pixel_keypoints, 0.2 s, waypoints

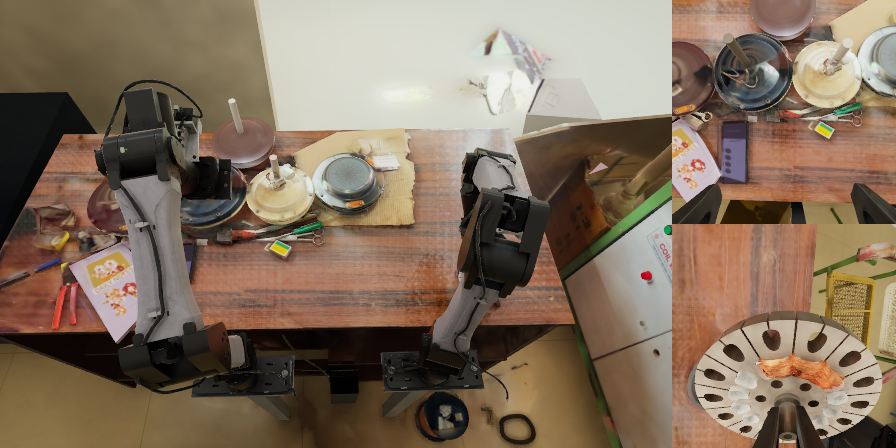R 333 92 874, 30 84 45, 8 45 -89, 13. L -245 -71 715, -2 4 100, 100 -3 2, 92. Camera 898, 0 -52 -86

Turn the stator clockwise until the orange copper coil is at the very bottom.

R643493481645560475653565490 L340426500
